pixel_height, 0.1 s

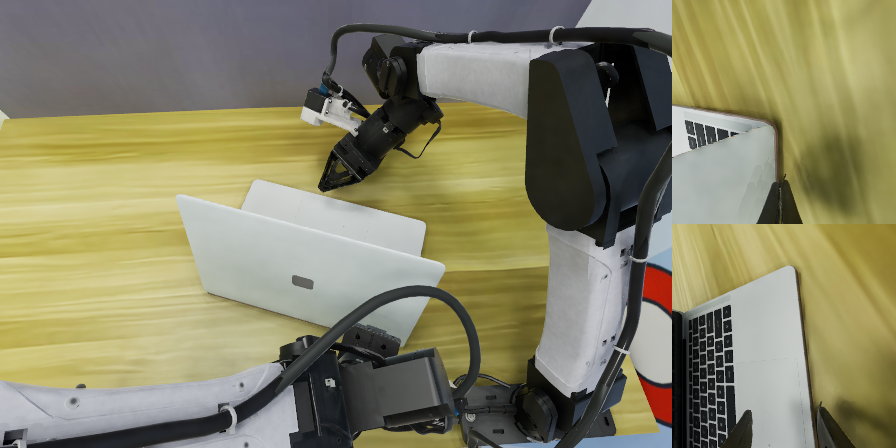R 5 536 345, -65 72 -24, 31 54 78, 39. L 70 553 84, 31 86 39, -25 47 -84, 0. Camera 590, 3 90 44, 100 -3 0

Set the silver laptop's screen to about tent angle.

R349184072488511506501 L369349027504496503500
